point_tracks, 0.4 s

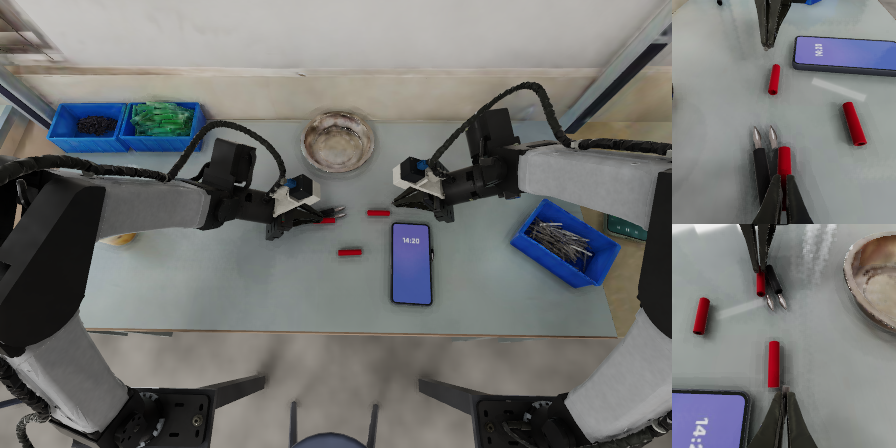R 124 -42 623, -77 19 61, 4 -94 34, 5. L -39 -13 631, 87 16 47, 3 92 -39, 6. Camera 602, -2 -38 -93
0: (464.3, 185.5, 0.550)
1: (401.0, 207.9, 0.619)
2: (400.6, 195.8, 0.628)
10: (254.7, 205.8, 0.575)
11: (315.9, 223.7, 0.626)
12: (315.8, 211.4, 0.636)

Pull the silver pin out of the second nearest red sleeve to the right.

0: (462.4, 189.2, 0.561)
1: (400.6, 212.1, 0.629)
2: (400.1, 201.8, 0.637)
10: (254.7, 205.8, 0.575)
11: (315.9, 223.5, 0.626)
12: (315.8, 211.6, 0.636)
